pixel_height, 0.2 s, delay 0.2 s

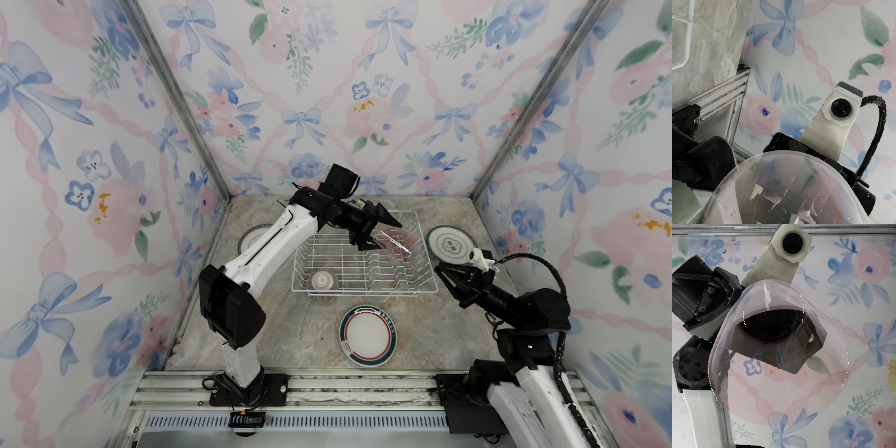R 253 503 265, -81 -8 58, -8 100 2, 17. L 136 487 352, 90 42 -15, 45 -84 30, 70. Camera 796, 0 78 62, 100 0 0

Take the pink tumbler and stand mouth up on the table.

R449265325516503500501 L388236307500499502459
